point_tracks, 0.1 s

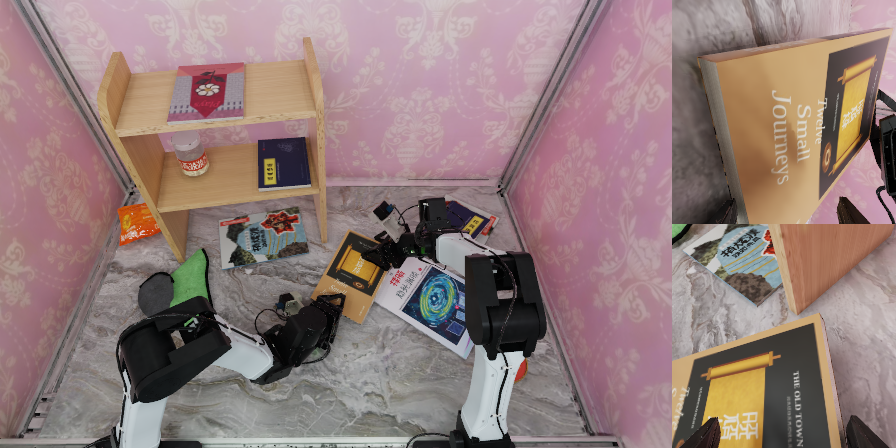R 91 58 977, -75 8 65, 52 -54 67, 67. L 6 196 927, 51 -32 80, 20 -86 -47, 57. Camera 877, 0 -63 -78
0: (415.1, 244.9, 0.899)
1: (364.2, 257.7, 0.948)
2: (380.2, 237.5, 1.006)
10: (310.0, 334.7, 0.830)
11: (341.9, 294.4, 0.908)
12: (335.2, 319.2, 0.945)

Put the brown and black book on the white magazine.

0: (414.9, 261.4, 0.874)
1: (362.0, 275.5, 0.915)
2: (377.1, 255.7, 0.978)
10: (309.8, 346.4, 0.813)
11: (343.5, 304.1, 0.888)
12: (337.5, 329.2, 0.925)
